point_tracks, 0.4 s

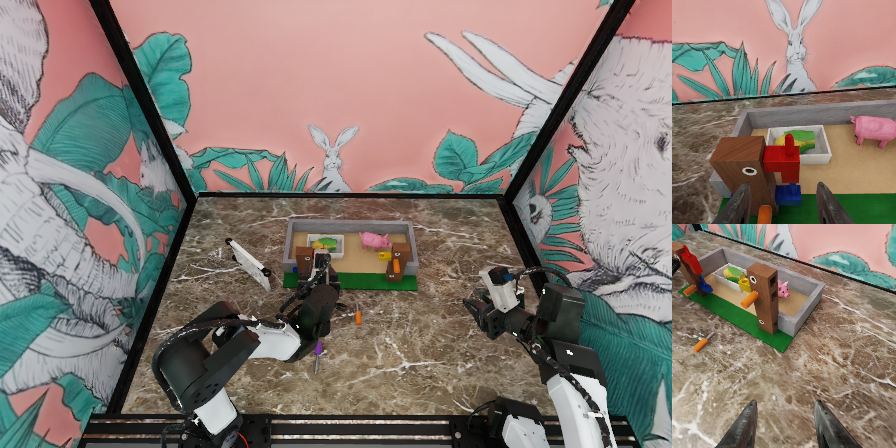R 316 171 757, -45 -25 86, 86 -39 33, 42. L -44 110 870, -2 -65 76, 100 5 7, 46. Camera 884, 1 -64 -77
0: (522.9, 325.1, 0.654)
1: (464.1, 304.9, 0.747)
2: (483.5, 292.2, 0.768)
10: (318.2, 303.6, 0.779)
11: (331.7, 266.1, 0.873)
12: (306.6, 265.1, 0.868)

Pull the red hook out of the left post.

0: (522.9, 325.1, 0.654)
1: (464.0, 305.0, 0.747)
2: (483.6, 292.2, 0.768)
10: (318.2, 301.6, 0.775)
11: (333.9, 263.3, 0.864)
12: (308.1, 261.9, 0.863)
